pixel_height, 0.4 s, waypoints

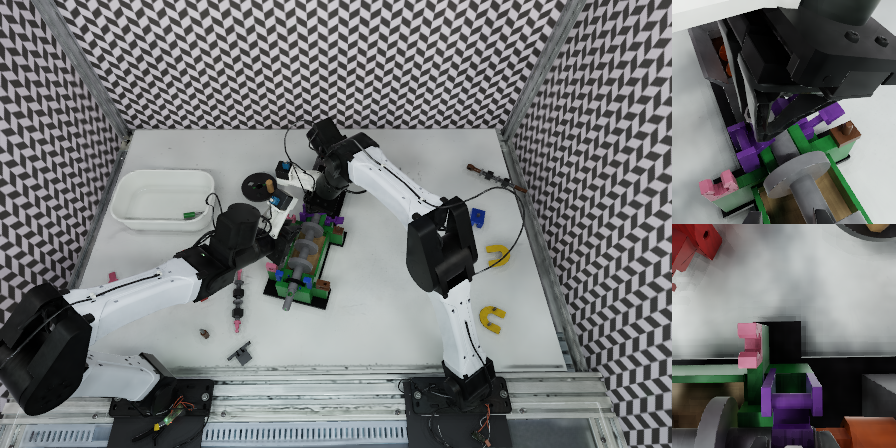R -49 766 519, -41 91 10, 25 0 97, 19. L -88 734 440, 55 49 67, 77 0 -64, 22. Camera 880, 1 85 52, 100 -1 0

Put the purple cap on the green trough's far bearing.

R311204119502501510481 L292227146500500500499
